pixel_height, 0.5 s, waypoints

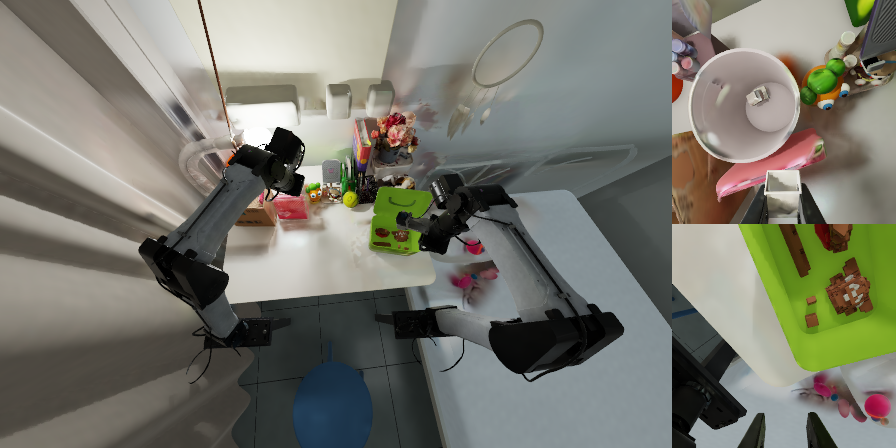R 283 561 188, -2 100 -5, 50 6 87, 28. L -139 532 378, 1 91 43, 96 12 -27, 19. Camera 730, 2 91 42, 100 -2 0

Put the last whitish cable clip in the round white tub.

R424245168500500500501 L287172192513468498481
